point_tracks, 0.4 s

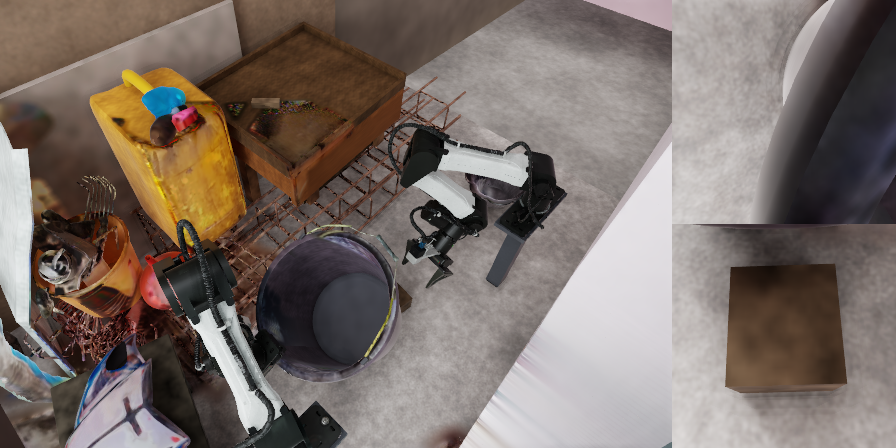R 228 137 1284, -56 77 31, -59 -63 51, 93. L -133 295 1050, 42 15 89, 63 -76 -17, 22. Camera 1188, 0 -62 -78
0: (444.1, 240.3, 1.248)
1: (431.3, 286.9, 1.255)
2: (403.9, 259.4, 1.314)
10: (247.0, 358.5, 0.943)
11: (283.6, 346.1, 1.047)
12: (272.5, 359.1, 1.054)

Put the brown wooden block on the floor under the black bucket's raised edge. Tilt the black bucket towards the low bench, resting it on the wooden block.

0: (448.4, 227.2, 1.211)
1: (437.5, 275.4, 1.226)
2: (408.3, 248.2, 1.283)
10: (255.7, 347.0, 0.937)
11: (285.5, 342.2, 1.046)
12: (279.7, 348.4, 1.048)
